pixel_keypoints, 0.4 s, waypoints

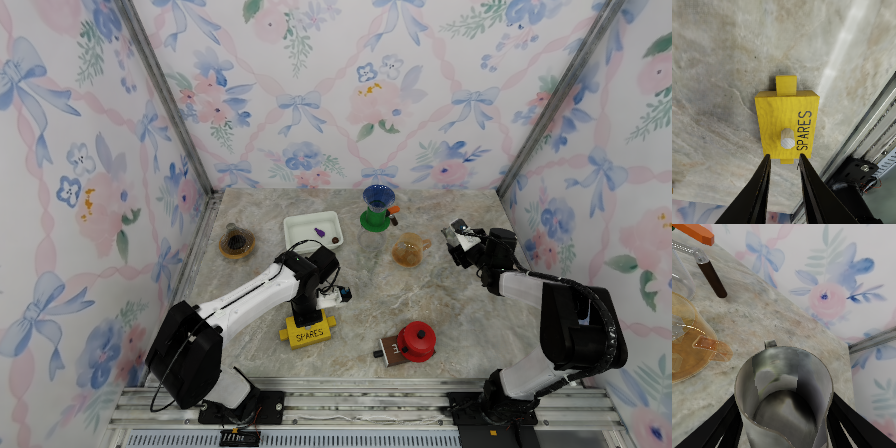R 388 49 956, -14 -37 92, 81 -57 -11, 73. L -74 245 808, 1 62 79, 27 76 -60, 29. Camera 879, 1 -63 -78

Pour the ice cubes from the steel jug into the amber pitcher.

R661539529628509505643497513 L468609500474653497470623503
